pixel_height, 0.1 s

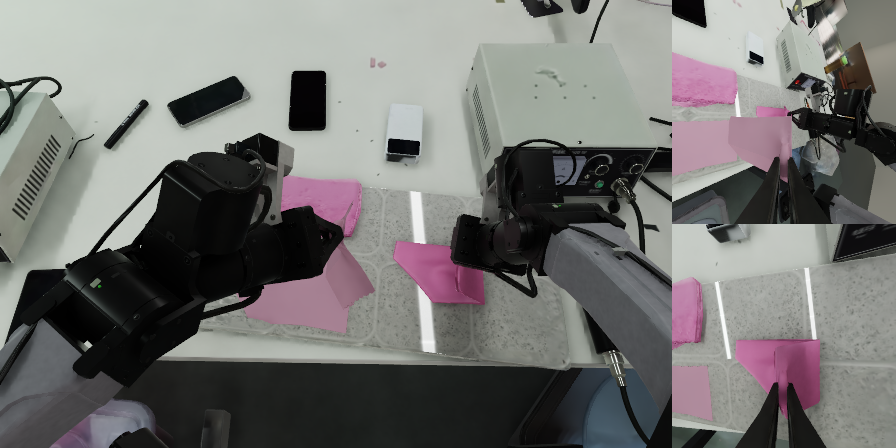R 200 614 317, -12 91 39, 97 19 -15, 9. L -8 442 248, 64 57 52, 73 -65 -19, 8. Camera 701, 0 86 51, 100 0 0

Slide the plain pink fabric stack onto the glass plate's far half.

R471229109498495508491 L330235259500500500492
